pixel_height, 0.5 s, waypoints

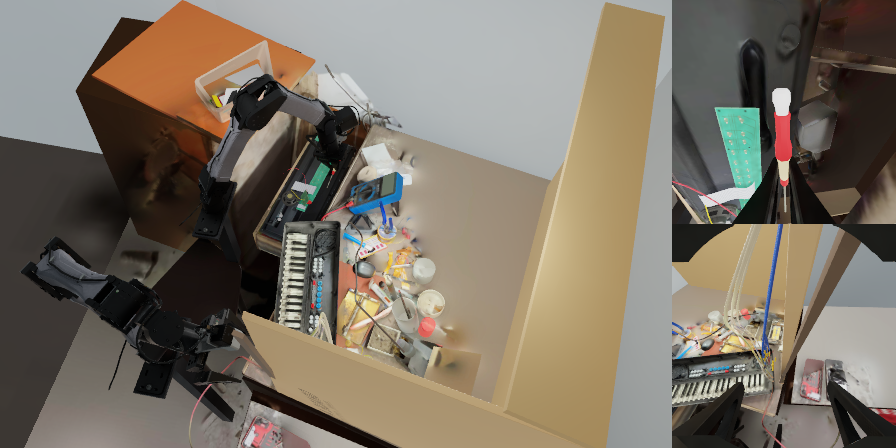R -187 949 271, 83 53 -14, -17 0 -99, 92. L -5 1302 1011, 15 99 -4, 94 -16 -31, 11. Camera 1355, 0 86 52, 100 0 0

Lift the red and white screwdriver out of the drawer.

R241356407500500500500 L335162078500502497495
